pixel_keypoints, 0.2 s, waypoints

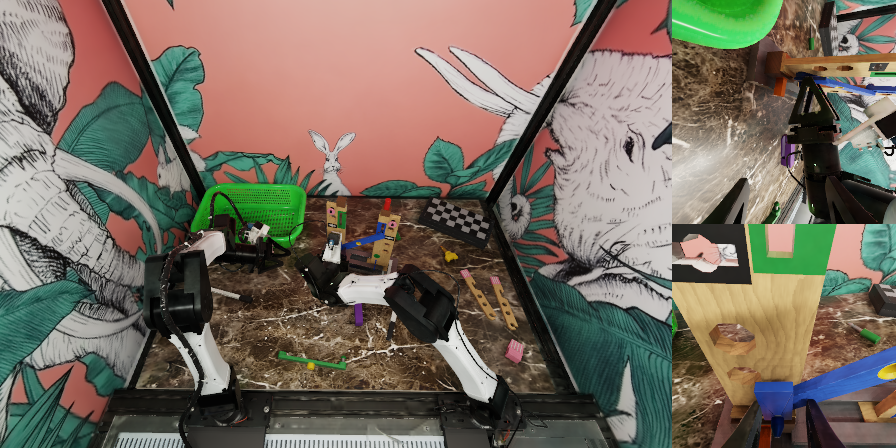R 8 85 964, 26 -53 81, 96 19 -19, 31. L -158 102 892, 86 16 48, 48 -59 -65, 55. Camera 879, 1 -64 -77

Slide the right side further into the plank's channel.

R489584458493542460506547463 L407544500453540496443561503
